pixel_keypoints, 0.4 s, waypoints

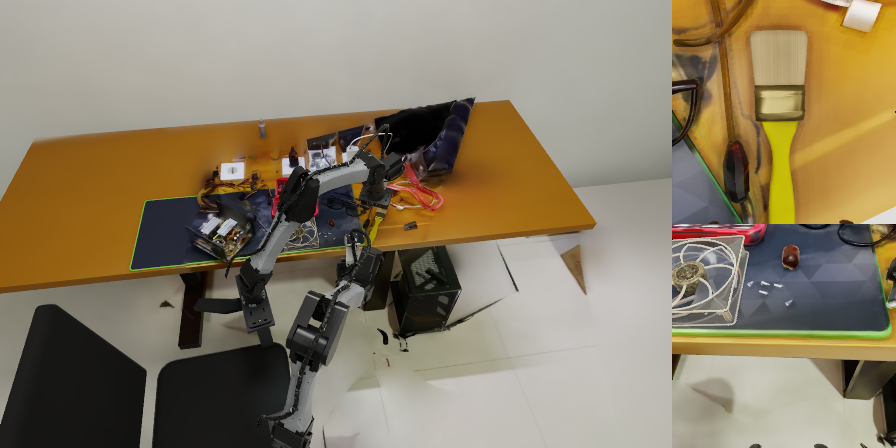R 34 114 1295, -23 -28 93, 97 -10 20, 24. L 141 -60 1432, 14 43 89, 94 23 -26, 49. Camera 1152, 0 -65 -76

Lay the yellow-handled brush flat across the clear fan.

R526594451504563446522556448 L539451504551481504529473504
